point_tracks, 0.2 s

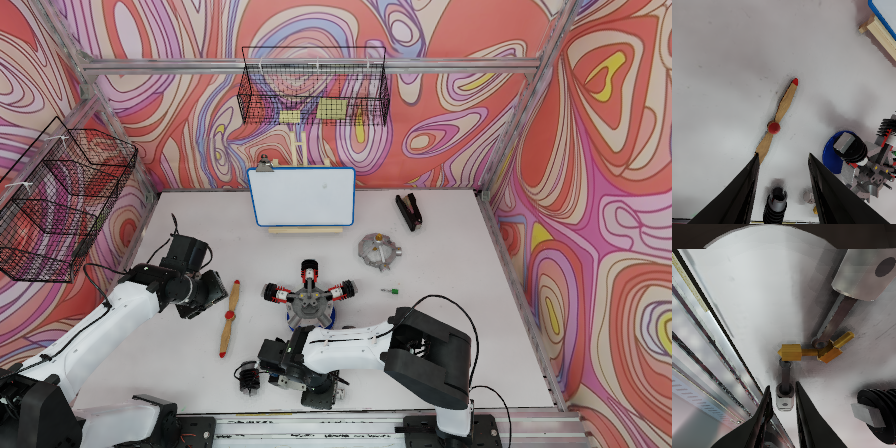R -19 383 797, 17 65 74, 16 -76 63, 22. L -291 177 834, 10 31 95, 85 -52 8, 48. Camera 881, 0 -64 -77
0: (317.1, 373.8, 0.708)
1: (326.3, 401.3, 0.783)
2: (329.5, 381.6, 0.810)
10: (189.6, 291.5, 0.720)
11: (226.8, 290.3, 0.836)
12: (202.0, 305.4, 0.831)

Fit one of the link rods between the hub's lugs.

0: (315.6, 373.8, 0.710)
1: (323.6, 400.3, 0.788)
2: (326.9, 380.9, 0.814)
10: (189.6, 291.6, 0.720)
11: (226.9, 290.3, 0.836)
12: (202.1, 305.5, 0.831)
